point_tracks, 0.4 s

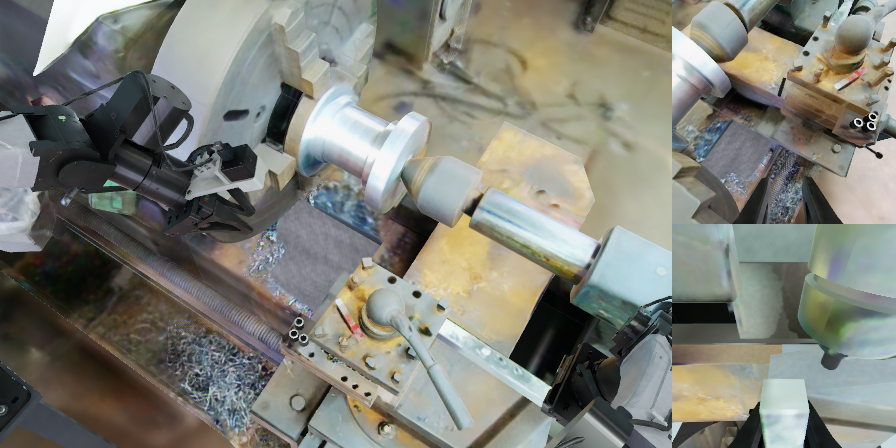R 290 235 809, -18 41 90, -54 72 -44, 26. L -118 -7 781, 73 39 56, -8 86 -51, 25. Camera 925, 0 -50 -86
0: (607.0, 386.0, 0.702)
1: (561.2, 386.8, 0.819)
2: (547.7, 416.1, 0.799)
10: (160.4, 177.4, 0.713)
11: (241.2, 233.6, 0.769)
12: (246.5, 203.7, 0.792)

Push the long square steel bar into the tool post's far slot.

0: (607.4, 373.9, 0.681)
1: (565.0, 389.6, 0.791)
2: (559.0, 402.7, 0.783)
10: (160.5, 177.4, 0.713)
11: (241.2, 233.9, 0.769)
12: (246.7, 203.3, 0.792)
